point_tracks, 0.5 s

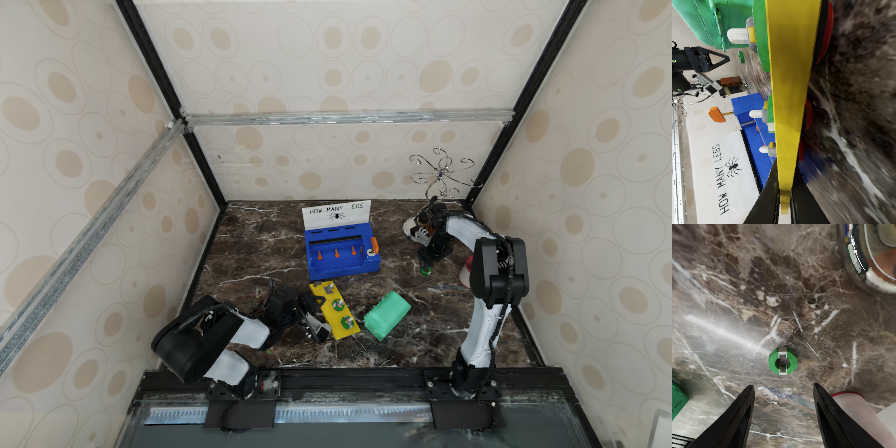R 339 139 956, 0 63 77, 86 -40 33, 59. L -47 256 874, 68 -10 72, -44 73 52, 8. Camera 883, -1 -65 -76
0: (439.1, 243.1, 0.863)
1: (420.9, 267.1, 0.943)
2: (437.1, 257.3, 0.969)
10: (292.9, 313.4, 0.788)
11: (320.1, 303.4, 0.882)
12: (323.6, 298.5, 0.867)

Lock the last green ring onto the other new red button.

0: (439.0, 243.8, 0.865)
1: (421.1, 267.7, 0.945)
2: (437.4, 257.8, 0.971)
10: (292.9, 313.4, 0.787)
11: (320.6, 302.7, 0.880)
12: (323.1, 299.2, 0.869)
